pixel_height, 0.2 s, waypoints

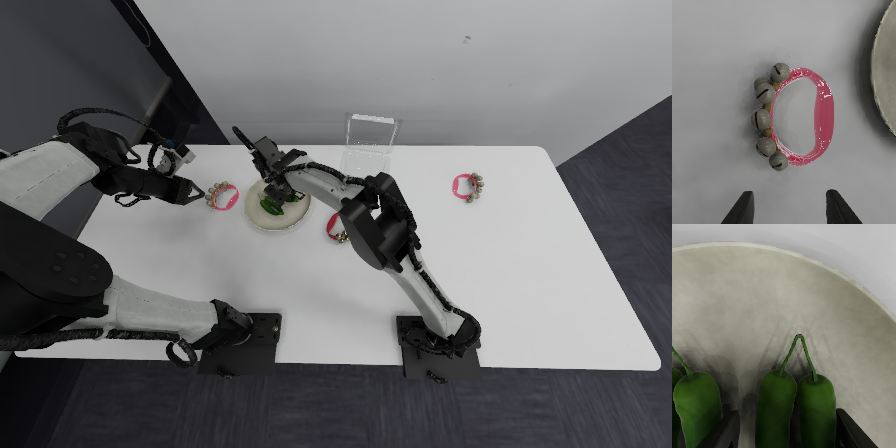R -188 546 349, -35 89 30, 64 -1 77, 55. L -412 456 297, 15 91 39, 93 0 -35, 41. Camera 568, -1 92 39, 100 1 0

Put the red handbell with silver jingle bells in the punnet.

R283192034499501499500 L194192112500500500499
